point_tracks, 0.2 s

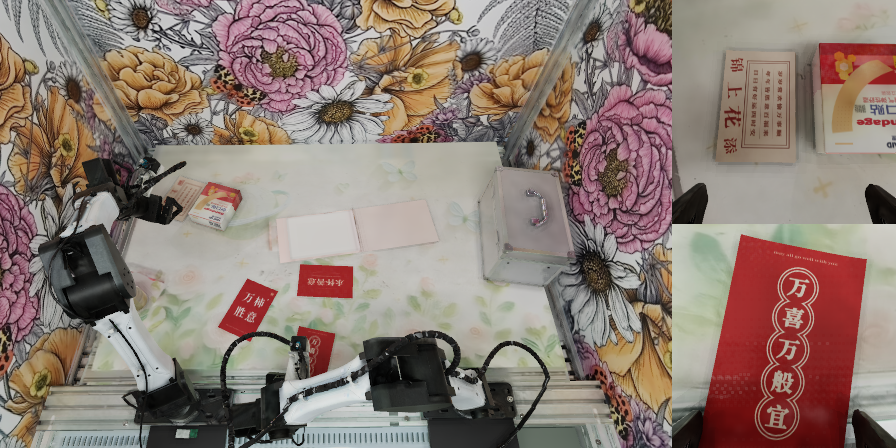R -71 348 905, 8 4 100, 100 2 -8, 95. L -453 -52 1055, 21 -6 98, 95 26 -19, 94. Camera 966, 0 -54 -84
0: (294.6, 402.0, 0.785)
1: (278.9, 379.2, 0.909)
2: (330.0, 381.9, 0.900)
10: (128.6, 204.7, 0.938)
11: (180.7, 209.7, 1.044)
12: (142.5, 198.7, 1.066)

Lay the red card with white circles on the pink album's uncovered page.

0: (297.4, 402.4, 0.788)
1: (282.2, 379.3, 0.913)
2: (333.2, 385.2, 0.901)
10: (135.9, 214.5, 0.914)
11: (188.3, 219.3, 1.021)
12: (149.1, 205.2, 1.041)
